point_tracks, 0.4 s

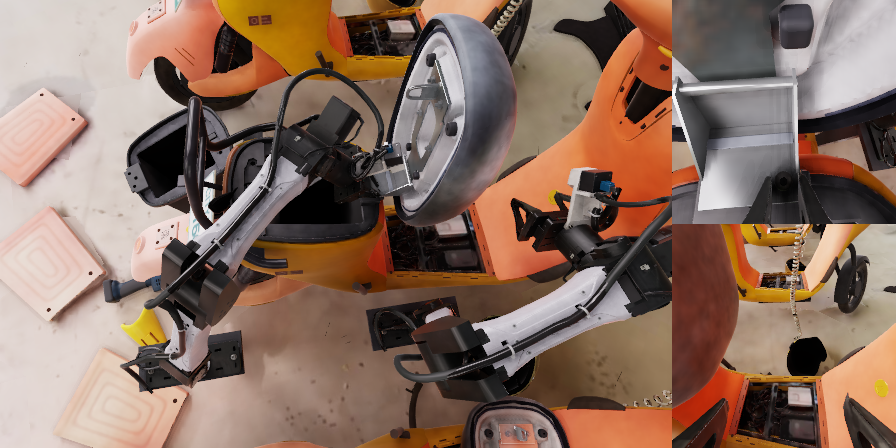R 360 -39 646, -17 -66 73, 98 -11 14, 82. L 78 -71 740, 67 28 68, 4 91 -42, 17. Camera 1321, 8 -26 -96
0: (583.8, 250.1, 0.559)
1: (512.2, 204.8, 0.639)
2: (564.0, 199.2, 0.653)
10: (334.3, 166.4, 0.659)
11: (375.0, 197.3, 0.733)
12: (373.4, 181.7, 0.748)

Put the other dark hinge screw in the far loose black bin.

0: (583.8, 250.1, 0.559)
1: (517.8, 204.2, 0.641)
2: (558.7, 199.8, 0.652)
10: (334.3, 166.2, 0.659)
11: (374.7, 194.2, 0.736)
12: (373.6, 183.9, 0.746)
